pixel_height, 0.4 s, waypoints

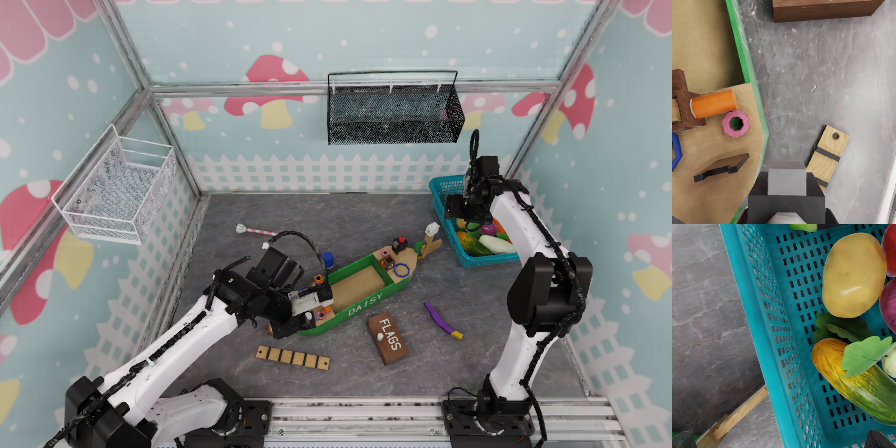R 359 704 603, 4 87 49, 99 4 -16, 77. L -75 716 292, 46 88 11, 26 -1 -97, 27. Camera 886, 0 78 63, 100 0 0

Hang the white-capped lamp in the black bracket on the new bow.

R489209128521539511499 L292313157503472498473
